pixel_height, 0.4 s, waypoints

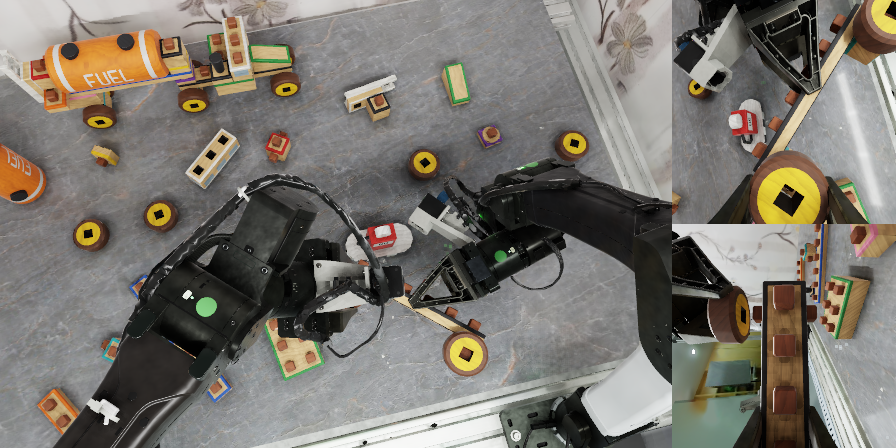R 108 621 69, -88 13 -46, 10 99 9, 31. L 12 576 79, 58 81 12, 5 11 -99, 51. Camera 759, 0 96 27, 100 0 0

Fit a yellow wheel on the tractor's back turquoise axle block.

R419300138500500500469 L344288177498500501459
